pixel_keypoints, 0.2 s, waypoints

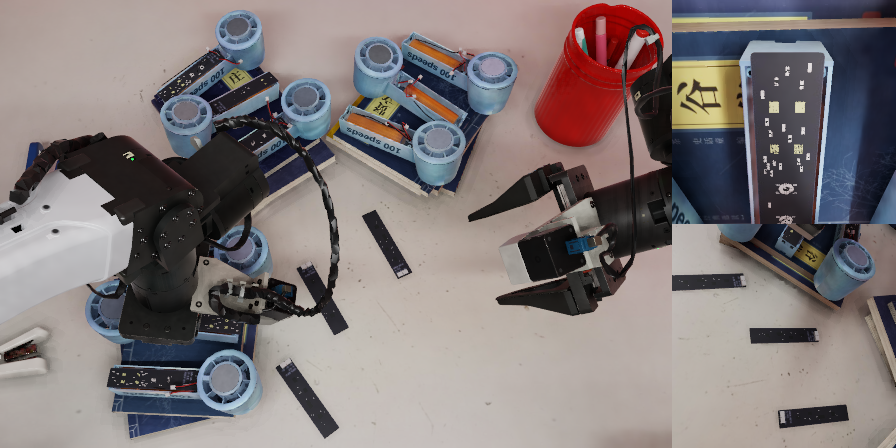R 142 28 564, -77 30 56, -33 -94 4, 73. L -166 91 652, -15 43 89, -7 89 -44, 30. Camera 711, 1 -44 -90

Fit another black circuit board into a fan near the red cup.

R802473494680615494643459495 L318566469331658481339592476
